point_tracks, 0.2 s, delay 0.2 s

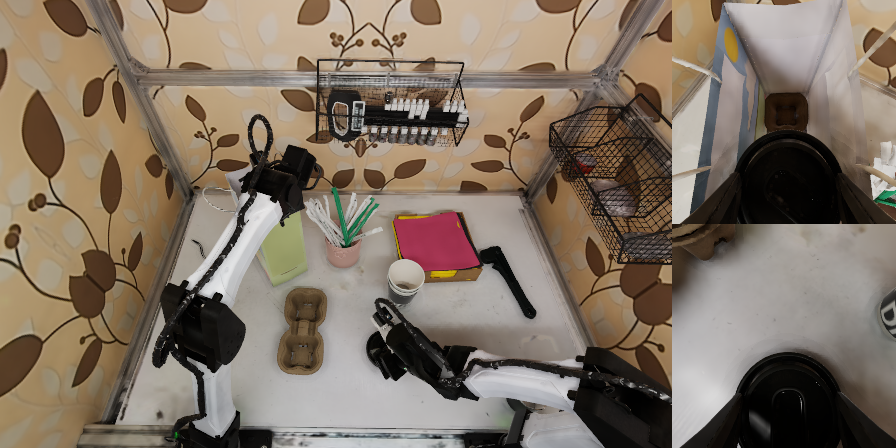R 119 290 850, -38 6 92, 80 -47 36, 69. L -152 -40 832, -34 5 94, 86 -40 33, 68. Camera 887, 0 -62 -78
0: (414.8, 359.7, 0.739)
1: (371.2, 356.1, 0.834)
2: (399.1, 334.0, 0.866)
10: (281.1, 201.4, 0.719)
11: (288.1, 199.9, 0.846)
12: (253.9, 214.1, 0.818)

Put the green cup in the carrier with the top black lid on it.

0: (419.3, 359.2, 0.738)
1: (375.6, 355.7, 0.833)
2: (402.5, 334.0, 0.865)
10: (281.0, 201.3, 0.719)
11: (287.8, 199.9, 0.846)
12: (254.0, 214.0, 0.818)
